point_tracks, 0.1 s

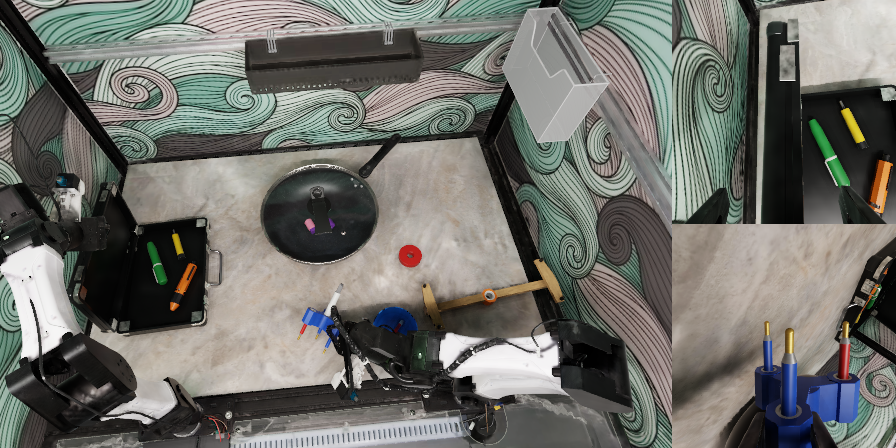R 0 233 873, -63 -5 77, -73 -30 -61, 24. L -524 10 848, -16 -12 98, 99 -1 16, 65. Camera 968, -3 -52 -86
0: (375.0, 347.2, 0.780)
1: (343.2, 332.7, 0.886)
2: (328.5, 329.9, 0.859)
10: (58.5, 237.3, 0.731)
11: (109.9, 228.6, 0.855)
12: (66.0, 229.0, 0.842)

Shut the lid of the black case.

0: (375.0, 347.2, 0.780)
1: (339.3, 332.0, 0.879)
2: (332.6, 330.7, 0.867)
10: (63.9, 234.3, 0.749)
11: (113.1, 225.9, 0.874)
12: (70.0, 225.9, 0.860)
